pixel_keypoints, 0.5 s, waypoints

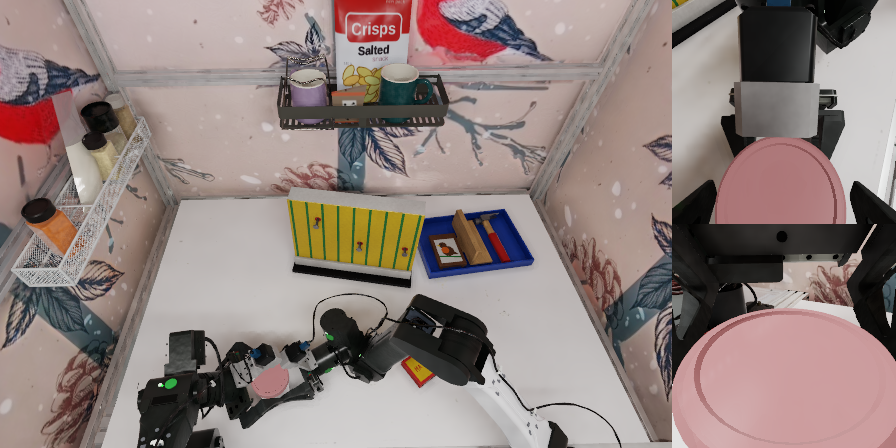R -129 341 822, -88 44 -17, -45 -67 59, 64. L -135 311 779, 67 16 72, 46 68 -57, 95. Camera 888, -1 -65 -76

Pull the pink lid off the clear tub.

R489698501446764505434717496 L379743502440759514426705488
